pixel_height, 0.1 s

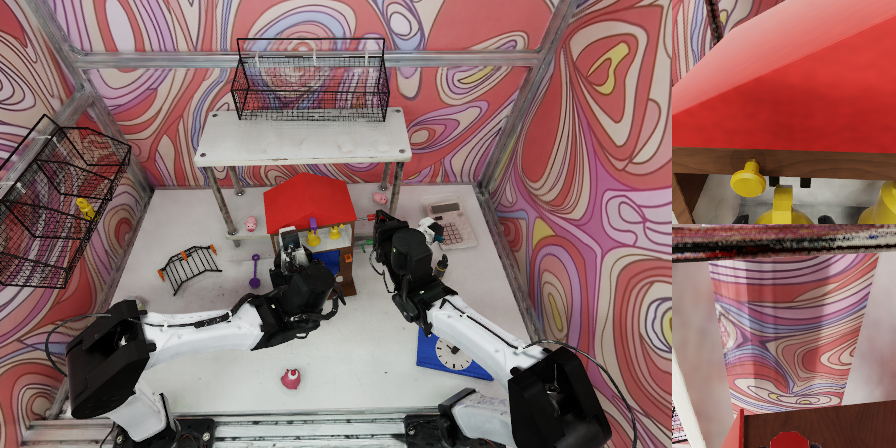R 97 610 513, -20 14 97, 4 99 -13, 14. L -104 638 452, -25 12 96, 97 0 25, 27. Camera 873, 0 78 63, 100 1 0

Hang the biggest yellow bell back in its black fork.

R381217263500501500497 L291246235500500500489
